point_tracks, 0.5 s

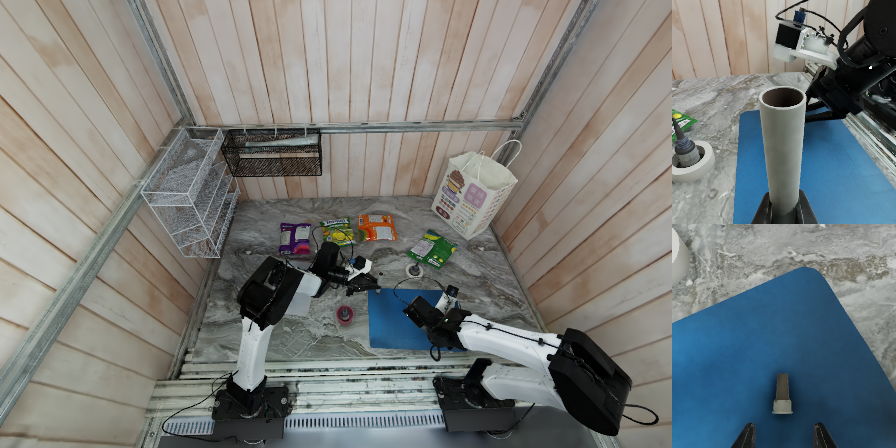R 324 293 866, 34 8 94, 87 36 -35, 34. L 130 193 870, 97 23 -7, -23 74 -63, 13. Camera 905, -2 -64 -76
0: (438.7, 327.1, 0.754)
1: (430.0, 312.7, 0.875)
2: (446.9, 320.8, 0.857)
10: (340.4, 275.2, 0.879)
11: (376.3, 289.2, 0.860)
12: (377.7, 280.1, 0.881)

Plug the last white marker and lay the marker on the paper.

0: (437.1, 328.3, 0.774)
1: (429.0, 314.3, 0.895)
2: (444.8, 321.9, 0.877)
10: (340.4, 275.2, 0.879)
11: (376.6, 287.4, 0.864)
12: (377.4, 281.9, 0.877)
